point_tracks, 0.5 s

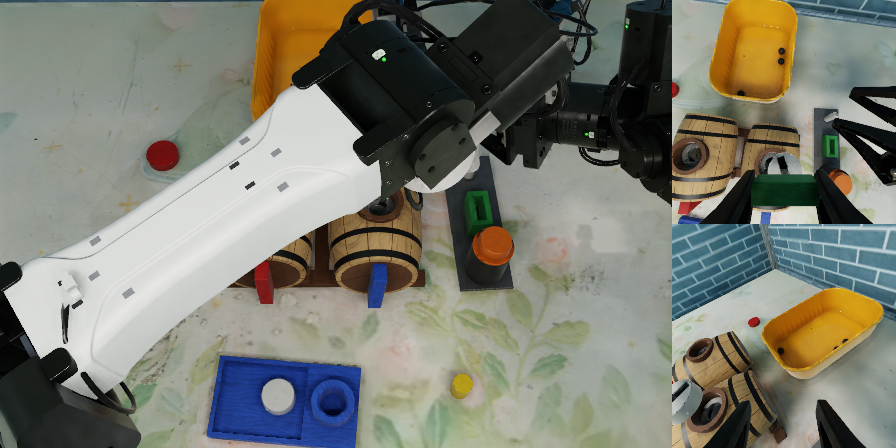R 129 -121 691, -84 -19 50, 50 -63 59, 48. L 54 -81 611, -1 -18 98, 99 -12 -1, 44. Camera 730, 0 -46 -89
0: (590.5, 116.0, 0.631)
1: (452.6, 120.6, 0.671)
2: (479.2, 84.6, 0.711)
10: (414.3, 139.5, 0.493)
11: (433.9, 127.1, 0.610)
12: (361.7, 136.2, 0.611)

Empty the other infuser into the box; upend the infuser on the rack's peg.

0: (590.3, 116.1, 0.631)
1: (452.5, 120.7, 0.671)
2: (479.2, 84.5, 0.711)
10: (331.8, 160.7, 0.506)
11: (326.6, 148.9, 0.625)
12: (304.8, 153.7, 0.623)
